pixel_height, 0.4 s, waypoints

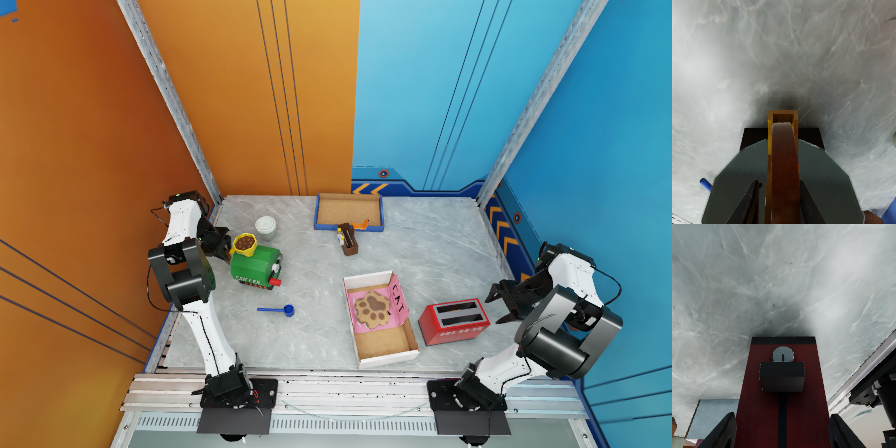R 449 767 312, -37 93 -5, 13 0 -99, 59. L -370 779 510, 22 97 -4, 22 -1 97, 24. Camera 882, 0 77 64, 100 0 0

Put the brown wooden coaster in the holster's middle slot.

R495311115500500500501 L225254106500500502476
